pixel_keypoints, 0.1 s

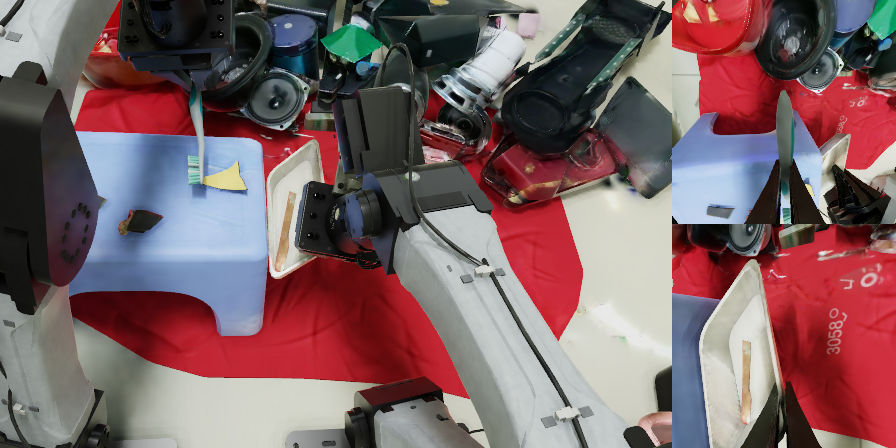R -11 8 696, -31 9 95, 94 19 29, 8. L -144 -148 662, 0 39 92, 100 -6 2, 10. Camera 711, 13 -50 -85

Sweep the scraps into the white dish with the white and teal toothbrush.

R529495500481508502499513498 L321173529353286528334288526
